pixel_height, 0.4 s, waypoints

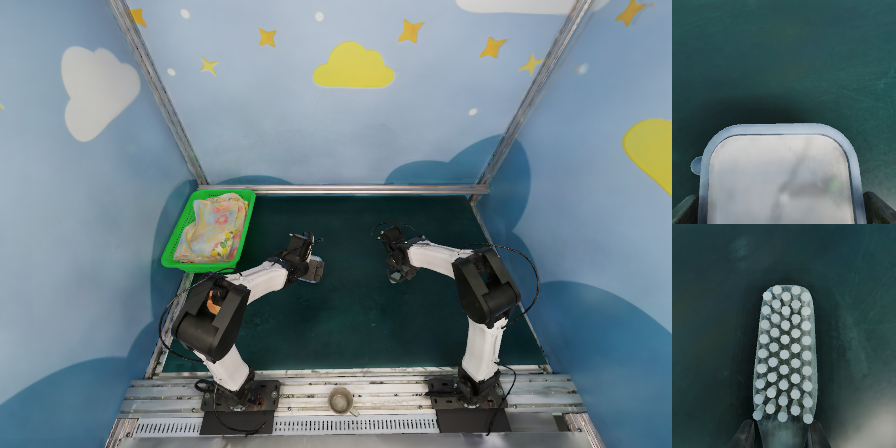R 261 851 510, 30 87 39, 72 6 -69, 29. L -87 819 492, 17 80 57, 96 -2 -27, 88. Camera 877, 1 77 64, 100 -1 0

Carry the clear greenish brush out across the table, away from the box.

R408271014497500491471 L306267047501497503459
